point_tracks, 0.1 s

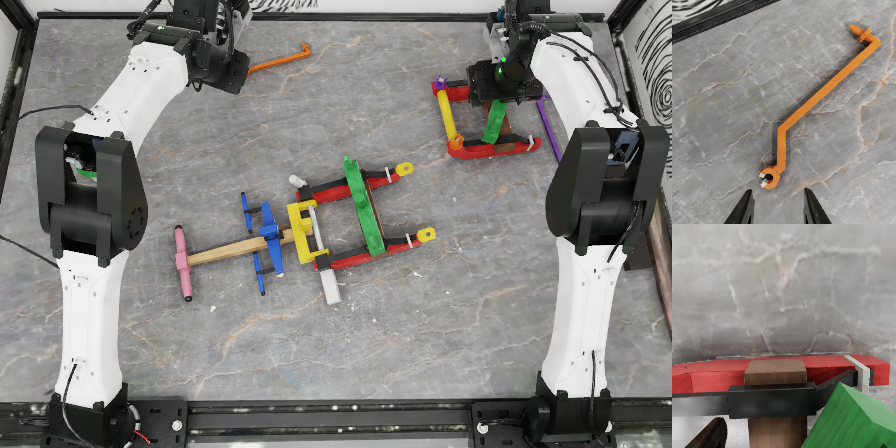R 275 -227 961, -3 8 100, 99 -12 4, 69. L -179 -266 954, 18 -14 97, 92 39 -11, 30. Camera 853, 2 -36 -93
0: (516.9, 70.1, 0.842)
1: (467.3, 97.8, 0.960)
2: (517.1, 92.1, 0.963)
10: (204.9, 61.3, 0.838)
11: (246.3, 76.3, 0.951)
12: (220.7, 66.2, 0.957)

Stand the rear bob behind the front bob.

0: (515.7, 71.6, 0.844)
1: (468.6, 99.4, 0.962)
2: (513.7, 94.2, 0.966)
10: (205.0, 61.3, 0.837)
11: (246.0, 76.3, 0.951)
12: (220.8, 66.3, 0.957)
